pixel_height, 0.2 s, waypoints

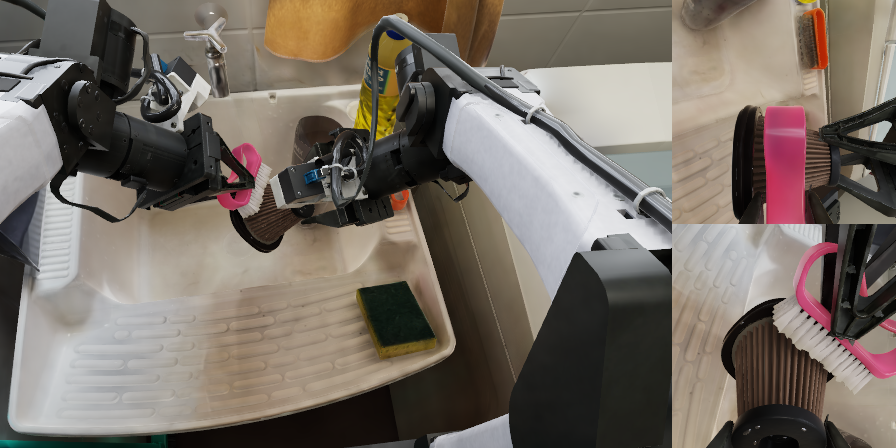R 12 469 281, -72 70 5, -32 -39 86, 46. L -64 444 280, 64 73 24, 75 -67 1, 22. Camera 870, 9 88 47, 99 -10 0

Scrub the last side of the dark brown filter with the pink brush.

R305198400500500501455 L252183432500500500478
